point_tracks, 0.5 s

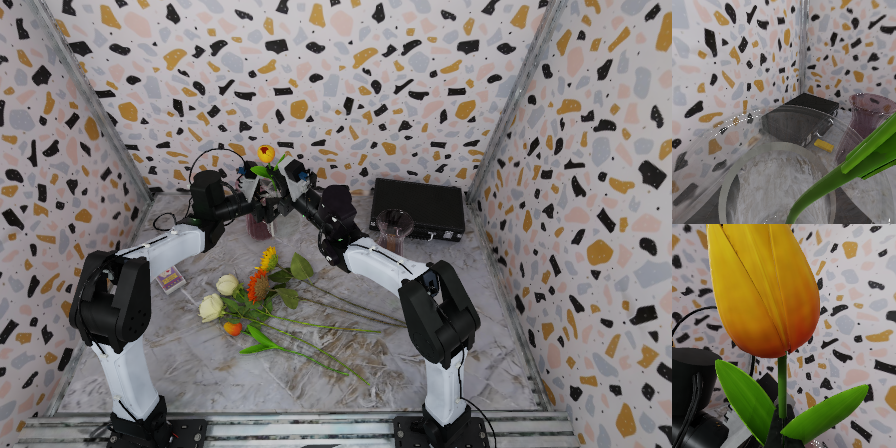R -142 -116 755, -75 -65 16, 66 -68 32, 1. L -138 -80 888, 84 -33 42, 53 65 -55, 62. Camera 888, 2 -65 -76
0: (311.7, 205.9, 0.736)
1: (267.9, 174.1, 0.751)
2: (274.9, 168.0, 0.758)
10: (237.8, 207.5, 0.837)
11: (289.9, 203.0, 0.865)
12: (275.8, 183.8, 0.911)

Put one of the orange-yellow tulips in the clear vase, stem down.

0: (311.9, 212.3, 0.757)
1: (269.5, 180.7, 0.771)
2: (275.8, 175.0, 0.777)
10: (237.8, 207.5, 0.837)
11: (286.4, 198.2, 0.876)
12: (279.1, 188.3, 0.900)
